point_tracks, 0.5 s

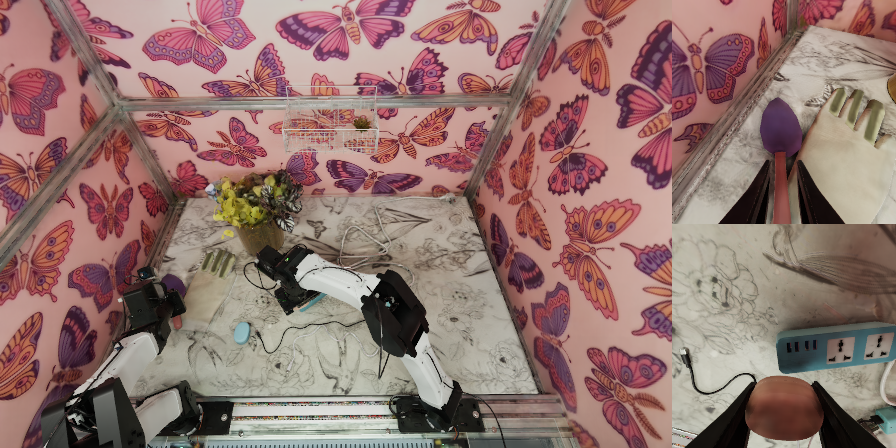R -104 217 880, -3 50 87, 82 -48 30, 57. L -477 206 883, -32 -15 94, 91 -34 26, 28. Camera 888, -1 -63 -77
0: (295.8, 287.0, 0.776)
1: (287.3, 308.3, 0.869)
2: (310.8, 293.2, 0.892)
10: (158.9, 314.4, 0.771)
11: (176.7, 293.4, 0.890)
12: (158.9, 300.1, 0.877)

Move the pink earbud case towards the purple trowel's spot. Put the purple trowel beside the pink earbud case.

0: (293.3, 285.6, 0.770)
1: (286.5, 304.0, 0.866)
2: (304.2, 292.8, 0.884)
10: (160.4, 322.0, 0.768)
11: (180.4, 300.4, 0.889)
12: (156.7, 310.2, 0.871)
